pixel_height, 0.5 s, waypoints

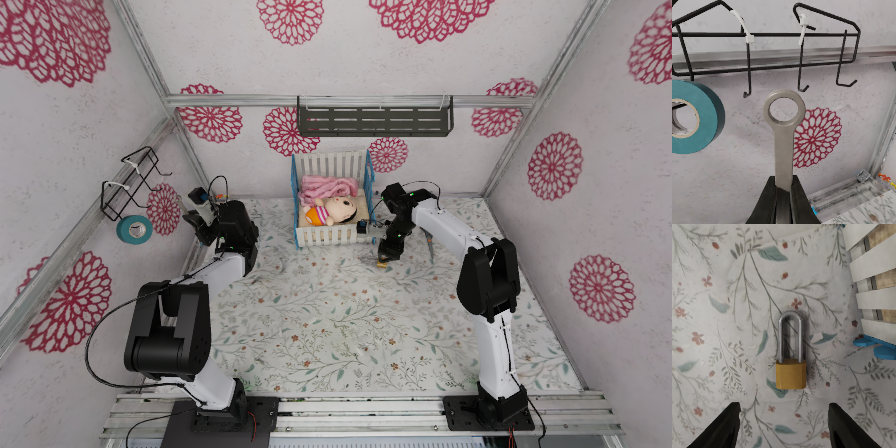R 142 715 477, -25 97 4, 23 2 97, 65. L -396 526 466, -94 -2 35, 35 4 94, 11. Camera 804, -1 77 64, 100 1 0

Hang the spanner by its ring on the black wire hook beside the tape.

R387254069499494490501 L177219268501481497489
